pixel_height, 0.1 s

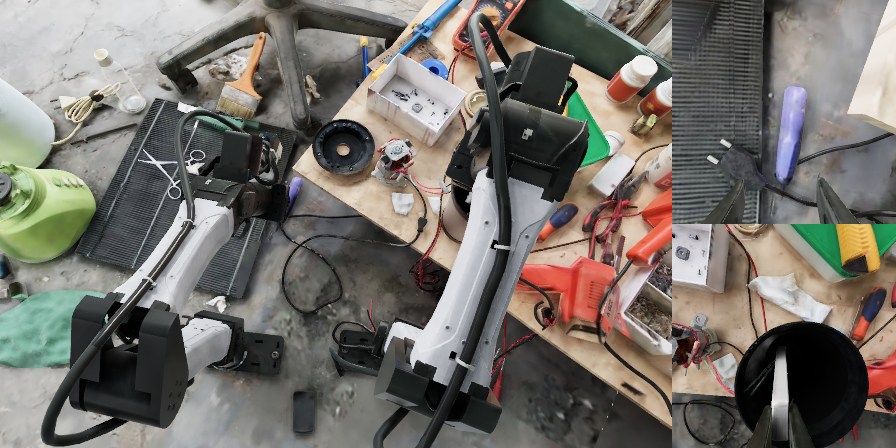R 212 554 263, 21 93 30, 87 -4 -49, 10. L -114 769 322, 22 90 38, 96 -13 -24, 46. Camera 842, 1 94 33, 100 -1 0

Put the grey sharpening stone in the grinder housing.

R484185265487503499490 L274198069493489501501
